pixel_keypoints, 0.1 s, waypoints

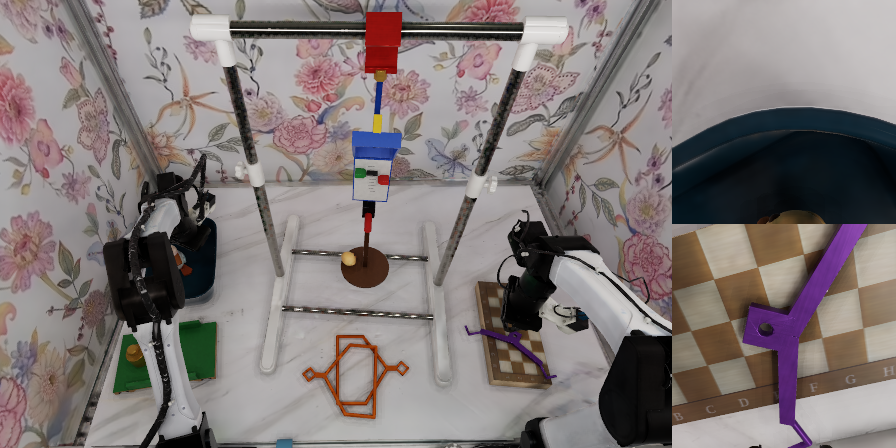R 360 202 839, 1 64 77, -35 72 -60, 25. L -370 48 1067, -5 35 93, 91 40 -10, 24. Camera 887, 0 -64 -77

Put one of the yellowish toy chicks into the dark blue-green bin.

R694601500674630502672662498 L348500501368526503358519502
